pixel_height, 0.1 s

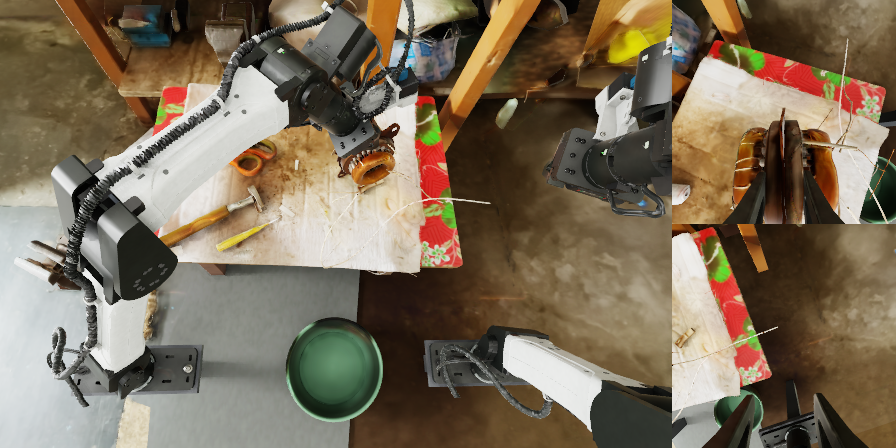R 351 443 253, 13 92 37, 95 0 -31, 45. L 86 522 360, 55 81 20, 34 0 -94, 27. Camera 1039, 5 93 36, 100 -6 0

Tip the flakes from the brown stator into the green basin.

R566174596500500500501 L362147545500515497473
